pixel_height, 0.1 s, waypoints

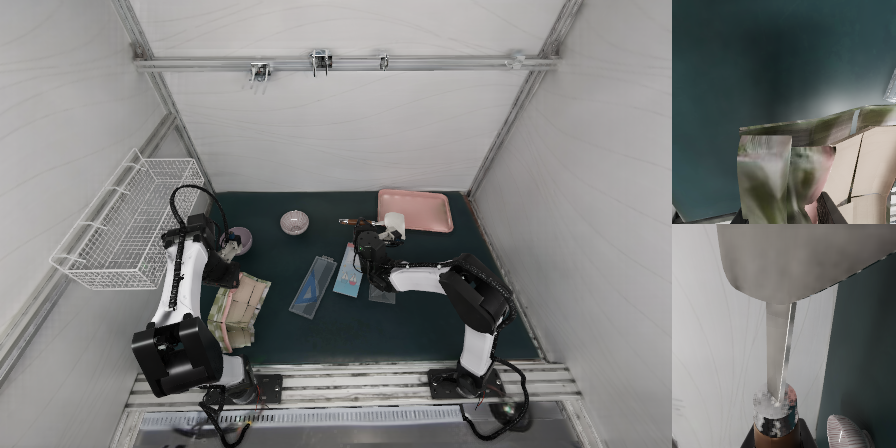R 86 695 582, -8 14 99, 0 99 -14, 18. L -299 711 367, 7 99 9, 98 -5 -20, 34. Camera 877, 0 77 64, 100 0 0

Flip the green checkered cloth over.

R361223182499500499491 L232280208516484487494
